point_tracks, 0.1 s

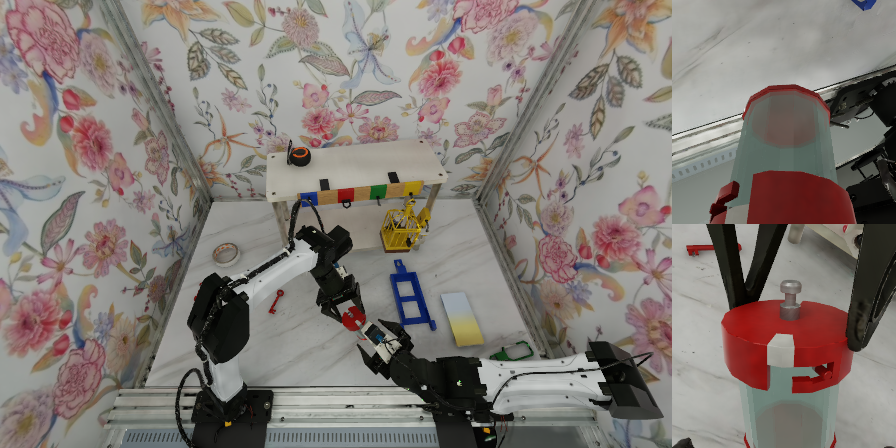R 90 280 724, -55 -26 80, 68 -69 25, 77. L 38 231 738, 49 82 29, 87 -43 -25, 61. Camera 878, -1 -64 -77
0: (406.9, 366.2, 0.629)
1: (358.7, 350.4, 0.712)
2: (383.9, 320.2, 0.736)
10: (327.5, 278.2, 0.704)
11: (364.9, 308.3, 0.728)
12: (337.2, 319.4, 0.749)

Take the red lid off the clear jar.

0: (402.0, 362.8, 0.648)
1: (355.2, 349.1, 0.730)
2: (379.3, 318.4, 0.754)
10: (327.3, 278.5, 0.705)
11: (357.4, 311.4, 0.735)
12: (343.5, 317.0, 0.745)
